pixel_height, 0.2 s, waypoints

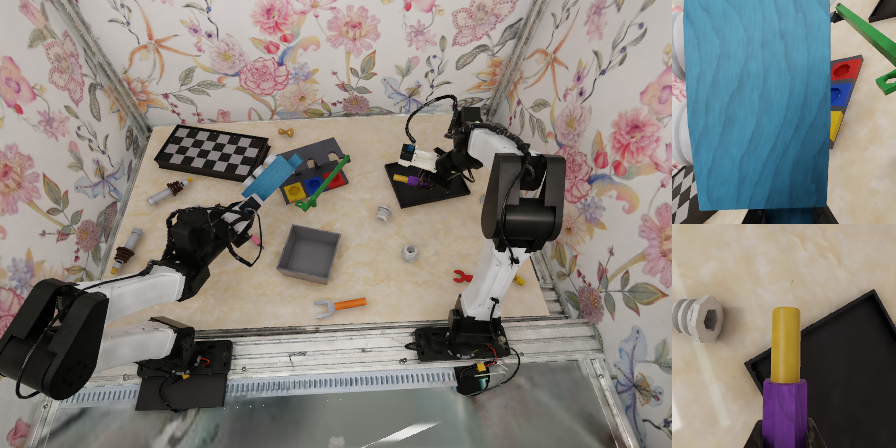R 203 739 588, -43 87 24, 31 -11 95, 22. L -223 693 488, 41 28 87, 66 57 -49, 25. Camera 834, -2 85 53, 100 3 0

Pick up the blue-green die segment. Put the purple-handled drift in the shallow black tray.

R427180063500497504478 L243199165528528523475
